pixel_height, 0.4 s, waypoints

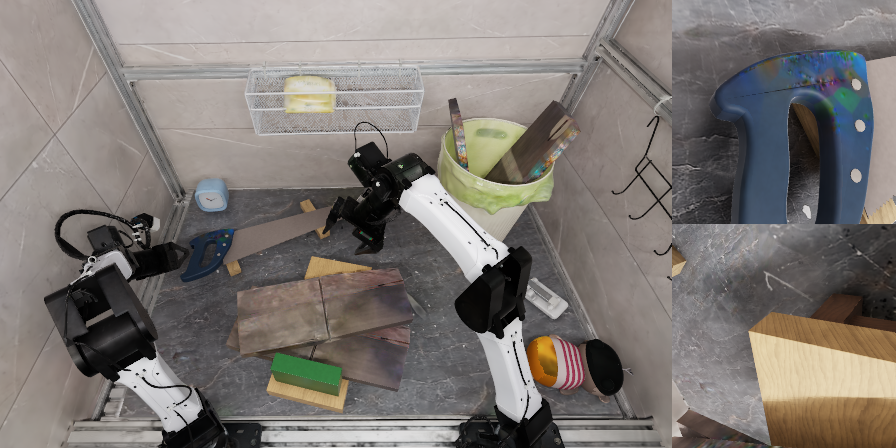R 3 646 495, -52 85 2, 81 50 -30, 84. L -424 766 542, 29 67 68, 92 -40 0, 44. Camera 876, -1 77 64, 100 2 0

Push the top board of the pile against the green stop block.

R343242225499498498501 L178255110499500500500
